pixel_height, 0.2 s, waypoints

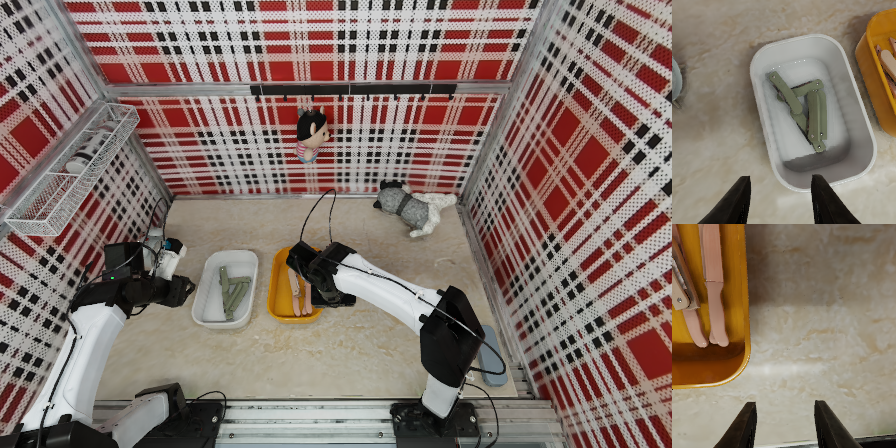R -2 750 370, 8 97 24, 100 -9 1, 41. L -390 713 388, 14 83 54, 97 0 -25, 42. Camera 902, 0 77 64, 100 0 0

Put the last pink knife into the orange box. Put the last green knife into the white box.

R337299152500500498501 L183285189500500500501
